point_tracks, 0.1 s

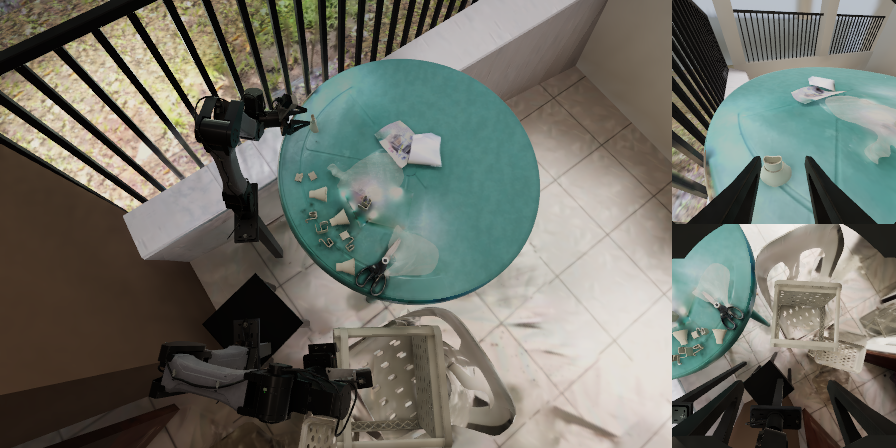R 2 337 804, 44 19 88, 10 96 -26, 92. L -107 -371 1232, 95 -15 28, 22 94 -25, 48. Camera 1180, 0 -28 -96
0: (310.1, 384.0, 0.699)
1: (334.3, 347.0, 0.818)
2: (339.4, 400.0, 0.790)
10: (270.3, 119.2, 1.198)
11: (306.9, 125.4, 1.223)
12: (303.1, 108.5, 1.240)

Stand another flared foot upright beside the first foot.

0: (310.0, 384.0, 0.699)
1: (334.3, 347.0, 0.818)
2: (339.3, 400.0, 0.790)
10: (269.1, 129.3, 1.178)
11: (305.5, 139.4, 1.210)
12: (303.0, 122.1, 1.228)
